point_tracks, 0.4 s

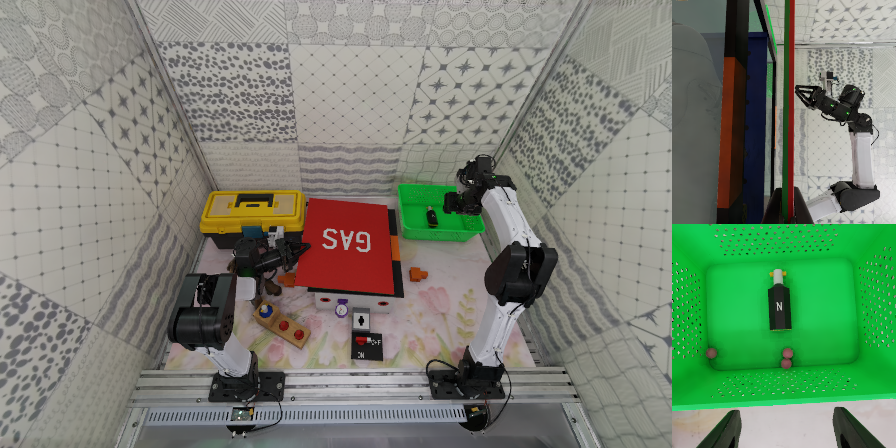R 408 -51 938, 2 20 98, 100 8 -4, 59. L -94 73 854, 89 -32 33, 7 -63 -78, 5. Camera 886, 2 -63 -77
0: (470.1, 199.2, 0.821)
1: (442.4, 208.3, 0.940)
2: (465.6, 210.1, 0.937)
10: (269.2, 261.0, 0.814)
11: (306.0, 244.9, 0.845)
12: (306.2, 249.4, 0.864)

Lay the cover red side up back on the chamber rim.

0: (470.0, 199.2, 0.821)
1: (442.3, 208.3, 0.940)
2: (465.7, 210.2, 0.937)
10: (270.0, 263.6, 0.833)
11: (305.9, 247.1, 0.859)
12: (306.4, 250.5, 0.874)
